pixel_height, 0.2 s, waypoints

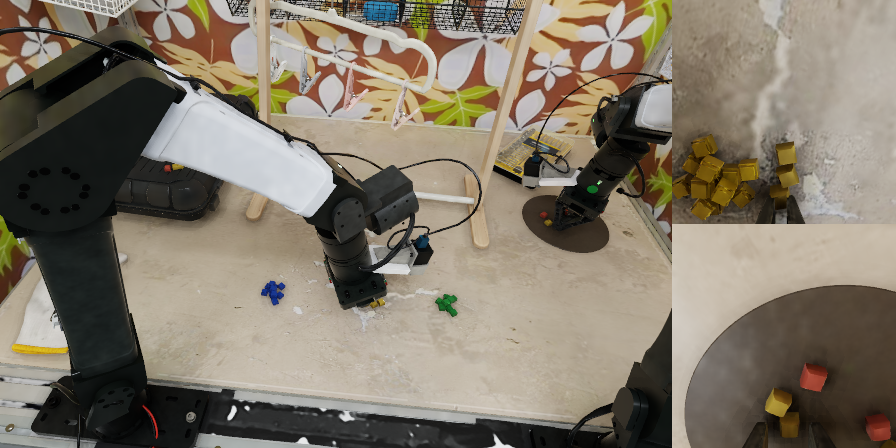R 445 521 539, -10 99 8, 62 -1 79, 23. L 57 521 354, 24 97 7, 26 1 -97, 8. Camera 539, 2 71 71, 100 -3 0

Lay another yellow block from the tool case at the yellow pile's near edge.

R562221017500500500501 L361302015499500501494
